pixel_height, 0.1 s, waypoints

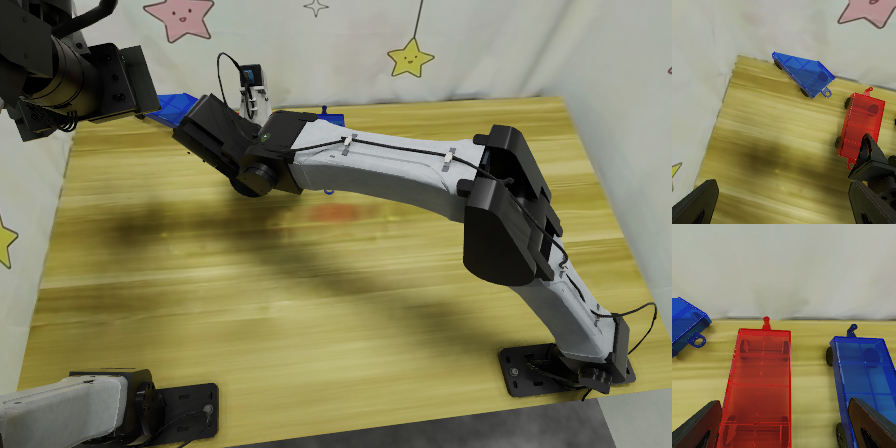R -84 524 426, -4 59 81, 99 -6 9, 92. L -255 375 342, -18 82 54, 94 -2 35, 92. Camera 631, 5 89 45, 100 -6 0

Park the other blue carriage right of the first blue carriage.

R293120146506502504500 L130106223503478503500
